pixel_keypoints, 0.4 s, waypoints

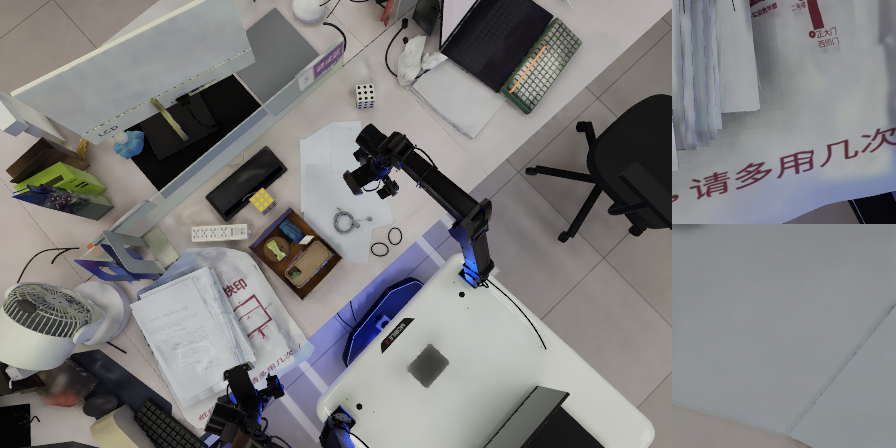R 104 -134 1163, -15 22 96, -52 -85 11, 83. L -218 421 1056, -13 -20 97, 93 -36 5, 87. Camera 1279, 0 -13 -99

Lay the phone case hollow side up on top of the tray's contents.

done
